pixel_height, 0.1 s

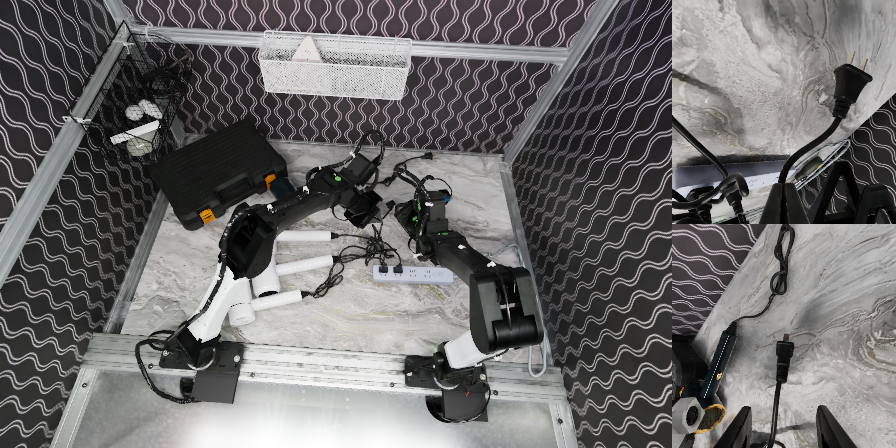R 201 868 556, -22 61 76, 61 69 -39, 42. L 131 878 540, 60 80 5, 63 -51 59, 4. Camera 988, 1 86 51, 100 -1 0

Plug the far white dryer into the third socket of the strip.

R403210124503500500499 L378218114501500499496
